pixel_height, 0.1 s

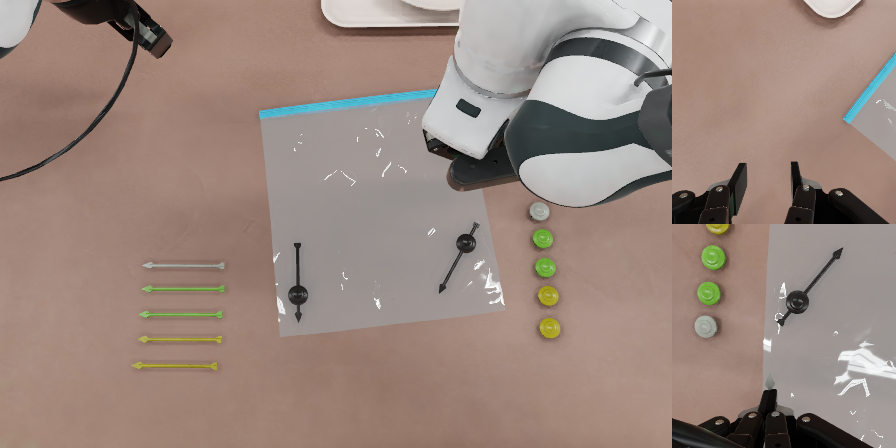R 139 808 383, 2 100 1, -98 2 -20, 2. L -231 740 506, 18 97 19, 73 0 -68, 40. Camera 865, -2 94 35, 100 2 0

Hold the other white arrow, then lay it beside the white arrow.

R505149061500528502498 L147037125500500500499
